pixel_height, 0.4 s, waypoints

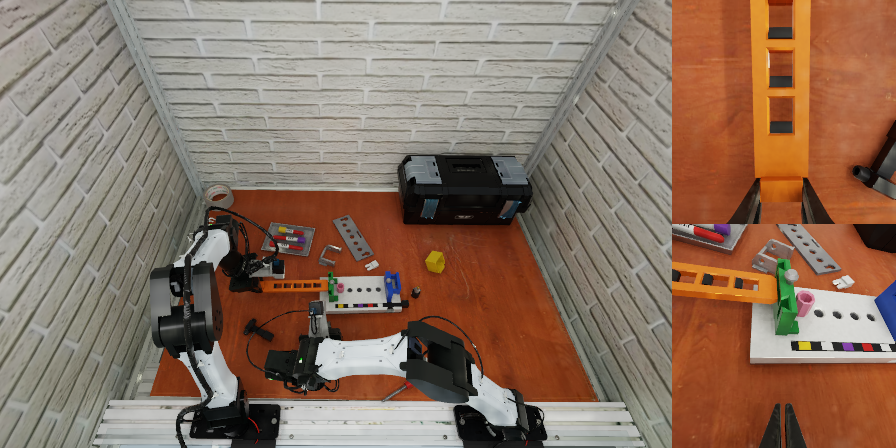R -15 835 326, 16 56 81, 97 -22 -4, 3. L -211 831 442, 33 94 1, 3 1 -100, 26. Camera 895, 1 78 62, 100 -1 0

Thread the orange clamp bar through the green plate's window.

R328326060500500500499 L261285064500500500474
